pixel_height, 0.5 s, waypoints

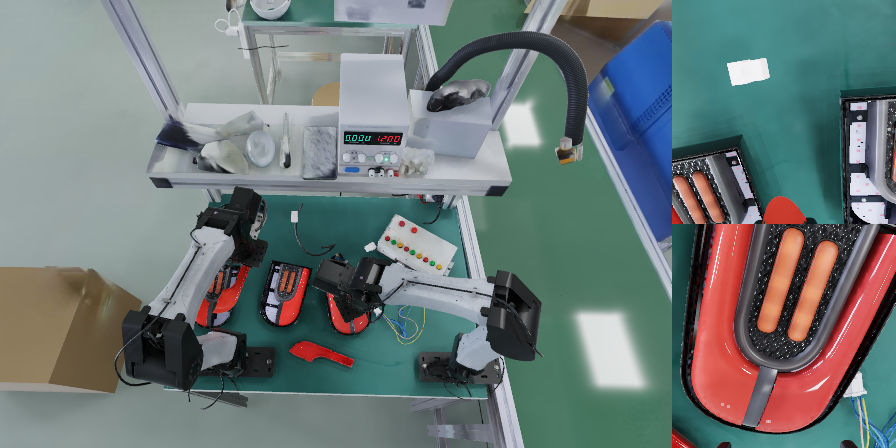R 55 864 272, -2 99 16, 89 -5 44, 49. L -214 828 381, -6 98 18, 95 11 -28, 18. Camera 971, 1 86 50, 100 -1 0

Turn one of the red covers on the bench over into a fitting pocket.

R352347103498430489501 L299266168488540491494
